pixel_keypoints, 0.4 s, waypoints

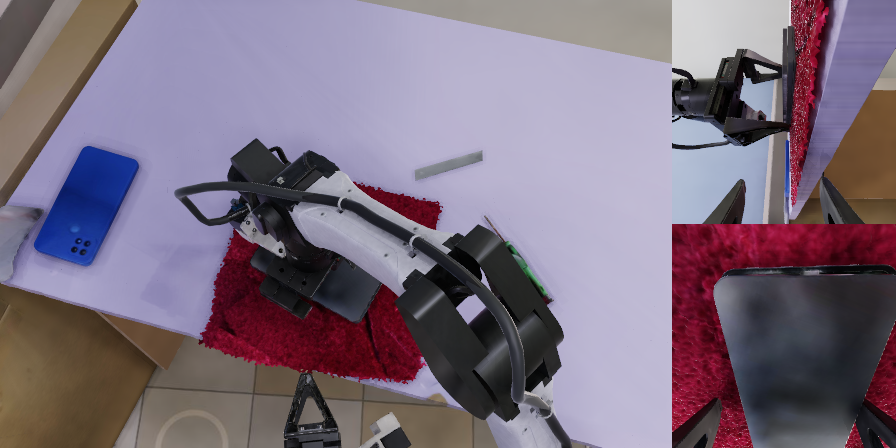R -28 66 971, 3 39 92, 51 -80 32, 92. L -34 199 923, -9 -93 36, 0 36 93, 51. Camera 946, 0 -36 -93

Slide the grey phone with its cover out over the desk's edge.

R460566488442668489490563489 L481880501473750498471737503
